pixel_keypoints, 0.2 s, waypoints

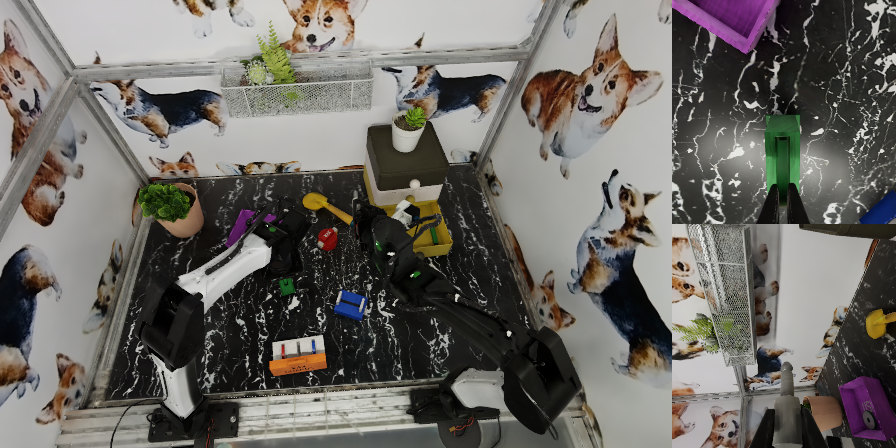R 51 -40 831, -33 -68 66, 12 66 74, 17. L -141 131 959, -6 39 92, 95 -28 17, 6. Camera 954, -1 -56 -83

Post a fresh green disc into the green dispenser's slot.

R543529500521469507523479494 L444555511452572509446575511
